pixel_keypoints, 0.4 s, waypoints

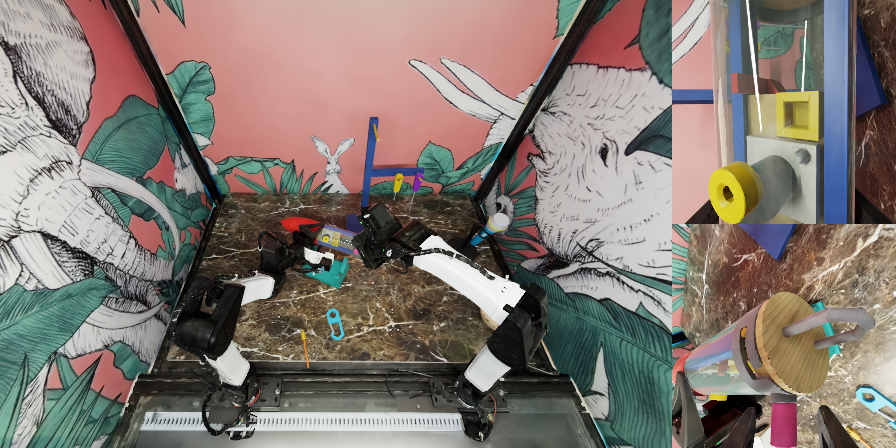R 69 76 800, -34 17 93, 50 87 2, 40. L -51 34 883, 68 -47 57, -6 73 68, 71. Camera 886, 0 -62 -78

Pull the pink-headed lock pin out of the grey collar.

R542532502518527501526550501 L456545500484524485485508516
